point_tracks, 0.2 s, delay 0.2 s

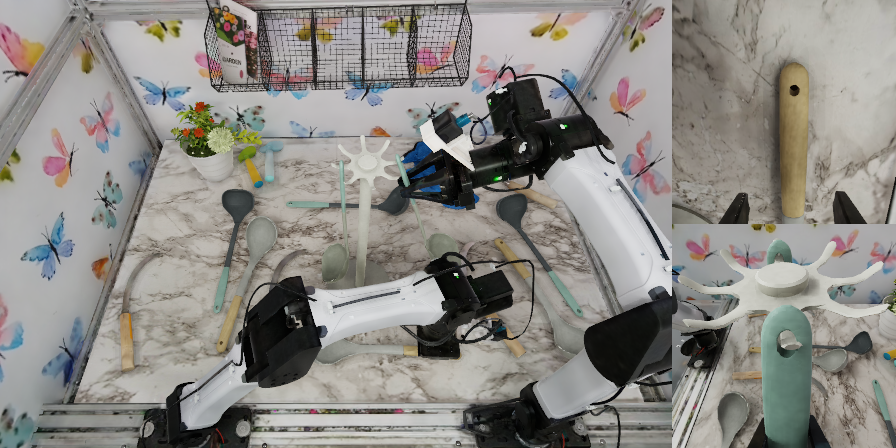R 111 -59 619, -93 24 26, -4 -80 59, 19. L 188 226 767, 10 54 84, -6 84 -54, 44. Camera 835, -2 -56 -83
0: (488.0, 164.6, 0.587)
1: (409.7, 195.7, 0.608)
2: (406.1, 176.8, 0.631)
10: (441.1, 320.9, 0.667)
11: (435.0, 359.0, 0.750)
12: (432.6, 325.6, 0.784)

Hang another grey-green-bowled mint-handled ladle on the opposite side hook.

0: (483.4, 164.7, 0.593)
1: (405.6, 192.4, 0.617)
2: (403.5, 183.1, 0.630)
10: (441.1, 320.9, 0.667)
11: (435.1, 359.2, 0.750)
12: (432.7, 325.3, 0.784)
